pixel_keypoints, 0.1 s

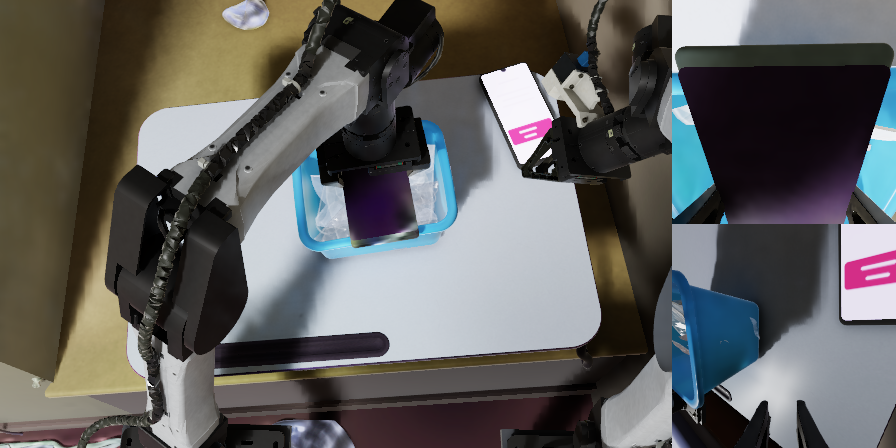R 241 -64 819, -49 21 85, 87 2 50, 21. L 46 -60 816, 11 37 92, 99 -16 -5, 79. Camera 862, -10 -37 -92

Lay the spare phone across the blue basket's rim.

R784373500688419501710422499 L532354506570423505504439504
